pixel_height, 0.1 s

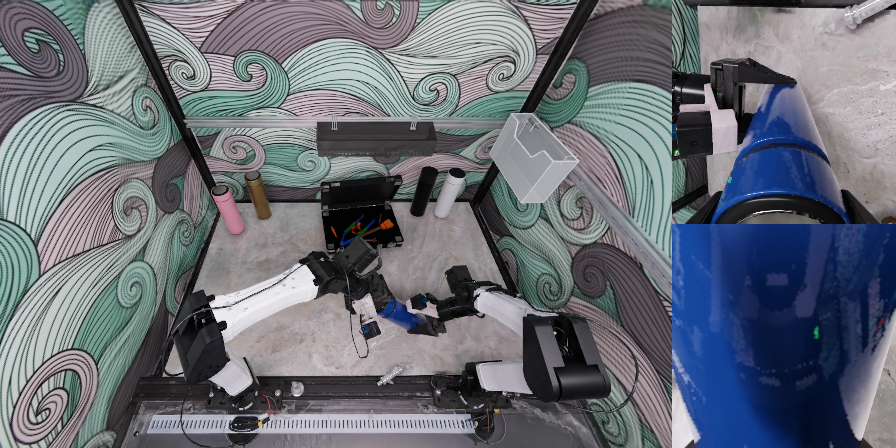R 217 801 309, -79 62 -2, -3 0 100, 65. L 111 673 305, 63 77 -2, -77 63 -14, 65. Camera 876, 0 76 65, 100 1 0

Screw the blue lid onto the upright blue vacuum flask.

R410320075501499501485 L380302201483479500484
